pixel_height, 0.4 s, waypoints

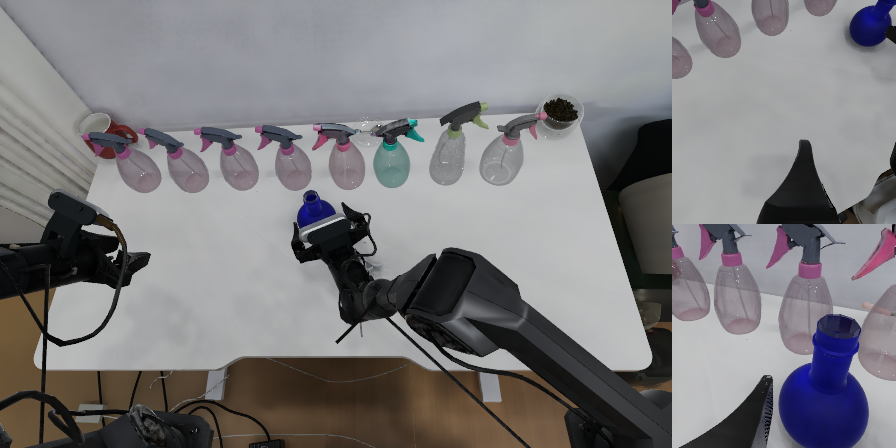R -102 748 410, -37 28 89, 92 0 39, 97. L -380 577 274, 26 82 51, 89 0 -46, 54. Camera 850, -8 88 47, 100 10 0

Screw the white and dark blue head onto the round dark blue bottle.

R316219035500500500501 L128252273500500500501
